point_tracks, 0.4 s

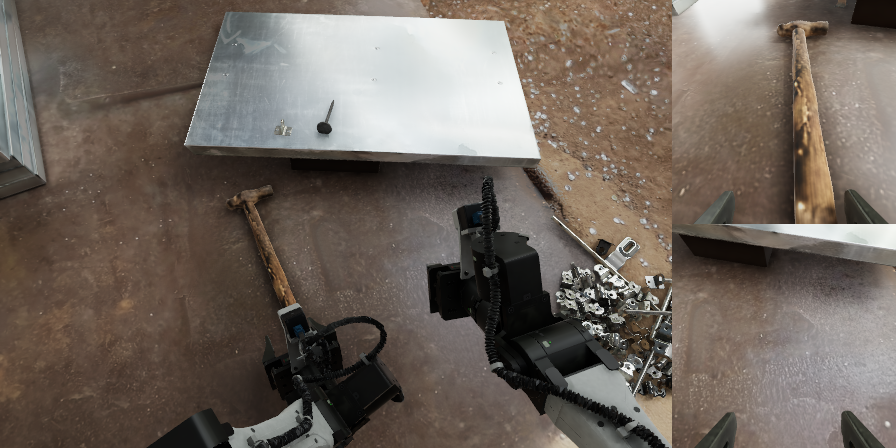R 172 61 703, -12 -29 95, 98 -16 8, 70. L -73 176 785, -40 -50 77, 91 -34 25, 69. Camera 813, 0 -44 -90
0: (490.8, 303.4, 0.589)
1: (425.1, 271.3, 0.699)
2: (485.3, 261.2, 0.706)
10: (318.5, 390.9, 0.693)
11: (316.2, 322.9, 0.796)
12: (264.4, 345.0, 0.774)

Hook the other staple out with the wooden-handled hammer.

0: (490.8, 303.4, 0.589)
1: (424.7, 271.5, 0.699)
2: (485.7, 261.2, 0.706)
10: (319.9, 377.7, 0.725)
11: (317.3, 311.6, 0.822)
12: (272.6, 330.4, 0.807)
